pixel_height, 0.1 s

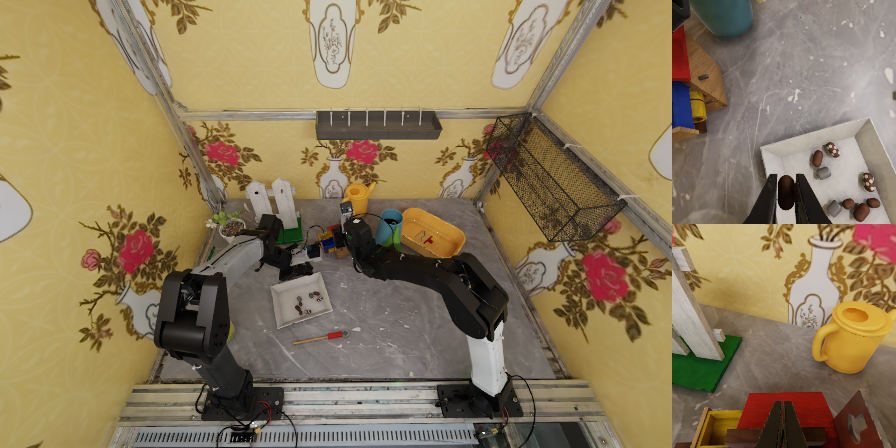R 14 648 547, -32 32 89, 94 0 33, 0. L -91 698 394, 66 75 8, 3 7 -100, 12. Camera 802, -1 77 64, 100 1 0

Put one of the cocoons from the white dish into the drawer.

R343230125491499492500 L308258120498489491498
